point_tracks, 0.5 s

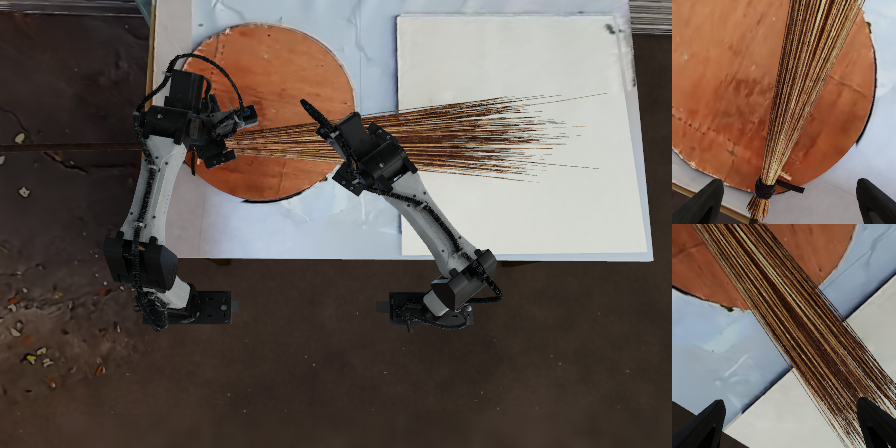R 57 -145 1095, -3 -24 97, 58 -80 -18, 94. L -244 -196 1116, 26 -9 96, 32 95 0, 94. Camera 1278, 6 -16 -99
0: (367.9, 163.3, 0.979)
1: (347.3, 178.0, 1.105)
2: (378.4, 134.5, 1.085)
10: (195.9, 129.4, 1.001)
11: (233.0, 159.0, 1.116)
12: (216.4, 109.9, 1.116)

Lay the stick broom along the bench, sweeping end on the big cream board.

0: (336.3, 158.0, 1.000)
1: (326.6, 174.6, 1.130)
2: (345.4, 125.8, 1.102)
10: (150.1, 141.0, 0.964)
11: (193.3, 166.0, 1.083)
12: (163.0, 121.3, 1.081)
